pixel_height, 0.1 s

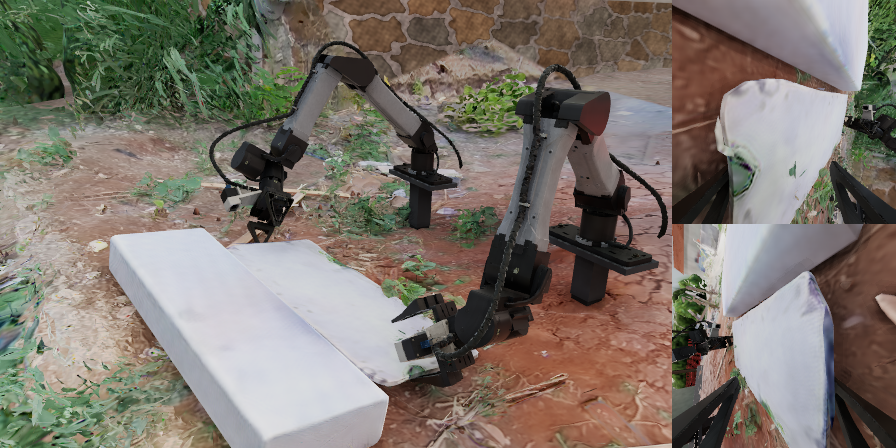R -149 451 1234, 3 56 -83, -45 75 49, 93. L 116 499 830, -74 53 41, -29 -81 52, 93. Camera 550, 0 33 94, 100 0 0

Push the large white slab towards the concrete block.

R274244070504499492500 L408349048499500499500
